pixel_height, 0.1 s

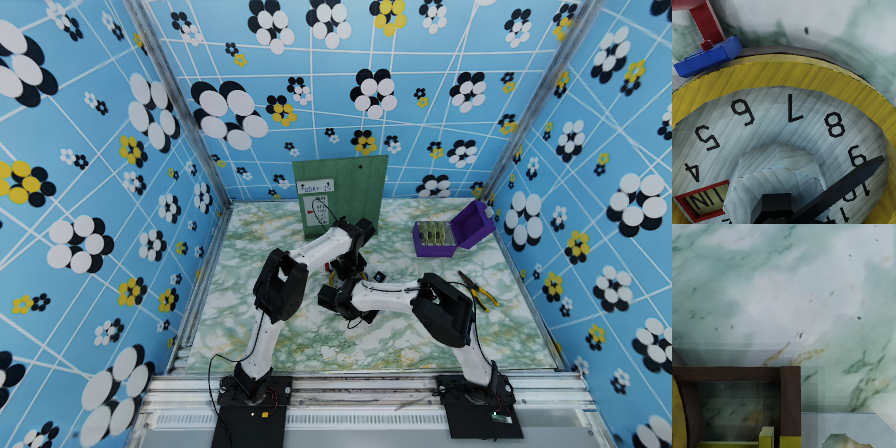R 99 868 379, 39 80 46, 76 0 -65, 15. L 29 827 454, 2 100 1, 88 -2 48, 36. Camera 893, -1 77 64, 100 2 0

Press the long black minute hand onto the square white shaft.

R370303024499502501485 L348274083500500500501
